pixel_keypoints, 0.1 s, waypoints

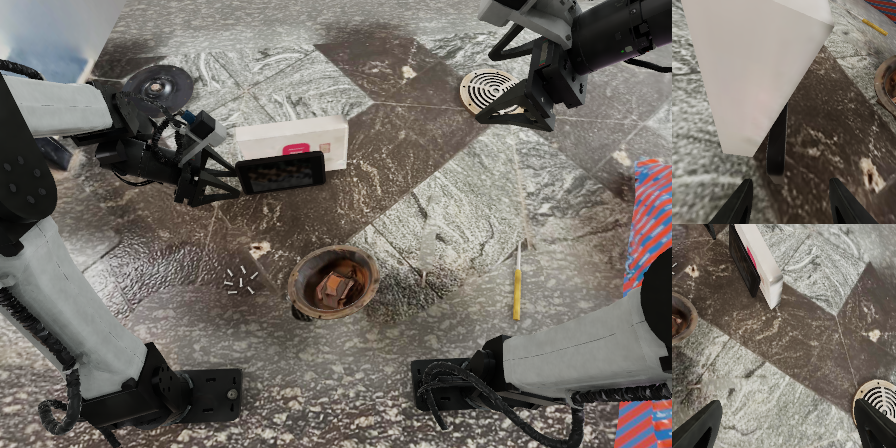R 195 -174 397, -56 5 83, 29 -92 26, 93. L -189 -76 585, 84 18 51, 22 74 -63, 54. Camera 564, 2 -38 -93

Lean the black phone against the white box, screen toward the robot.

R780210501648350496663236502 L303400457383451467381404469
